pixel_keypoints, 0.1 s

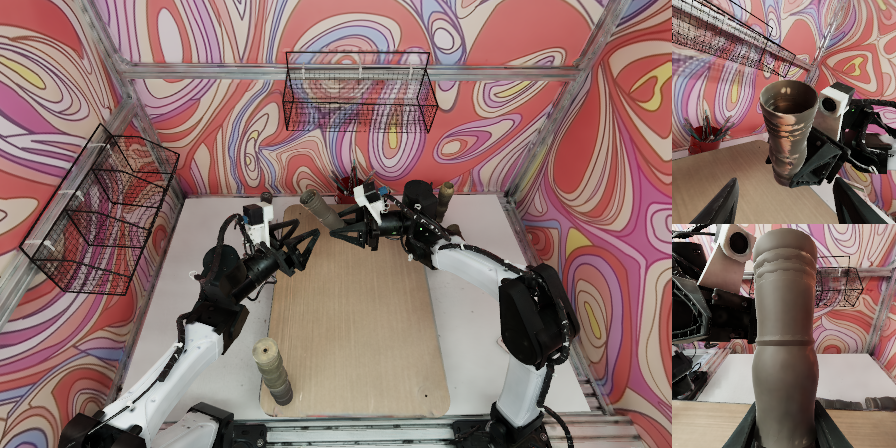R -2 6 763, -100 6 -3, -7 -75 66, 37. L -65 11 707, 70 -60 39, 64 27 -72, 65. Camera 894, 1 -63 -78

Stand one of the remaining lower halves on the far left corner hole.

R553499500500517503499492497 L421563495481513487455495496
